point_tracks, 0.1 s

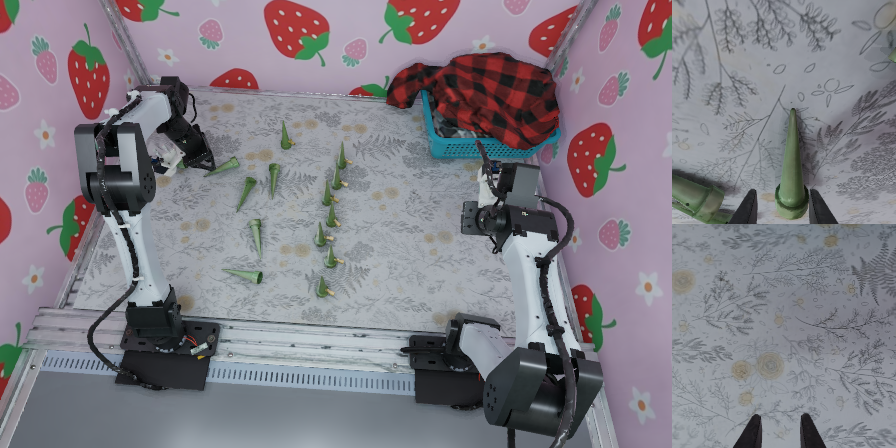R 297 -16 844, 2 -8 100, 100 7 -1, 22. L -329 -159 1026, 22 40 89, -42 -79 45, 30. Camera 876, 2 -49 -87
0: (496.5, 220.7, 0.724)
1: (464.9, 216.1, 0.844)
2: (484.4, 217.4, 0.844)
10: (183.4, 135.3, 0.919)
11: (206.9, 156.0, 1.037)
12: (212.1, 169.7, 1.015)

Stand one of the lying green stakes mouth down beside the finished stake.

0: (496.5, 220.8, 0.724)
1: (464.7, 216.1, 0.844)
2: (484.7, 217.4, 0.844)
10: (184.0, 132.8, 0.913)
11: (208.5, 152.3, 1.032)
12: (214.4, 166.0, 1.010)
